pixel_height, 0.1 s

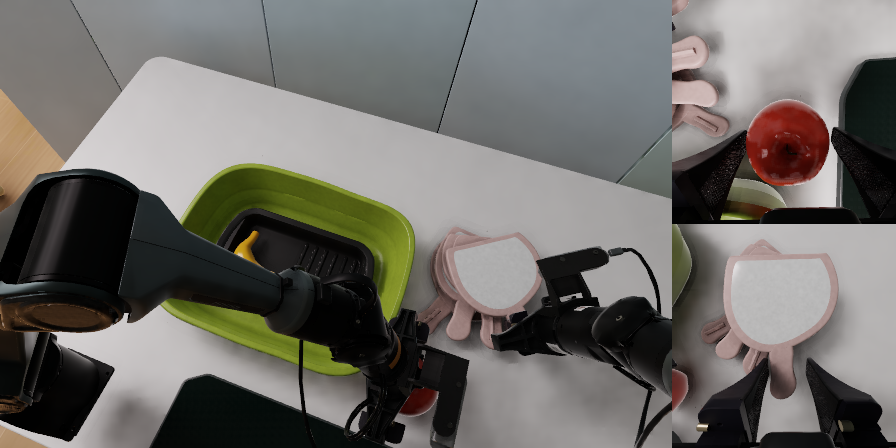R 274 645 187, -8 94 34, 98 0 22, 48. L 93 659 102, 29 95 -9, -33 1 -94, 99. Camera 700, 0 88 47, 100 0 0

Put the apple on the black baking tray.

R525325050498498501497 L407387042499499498497
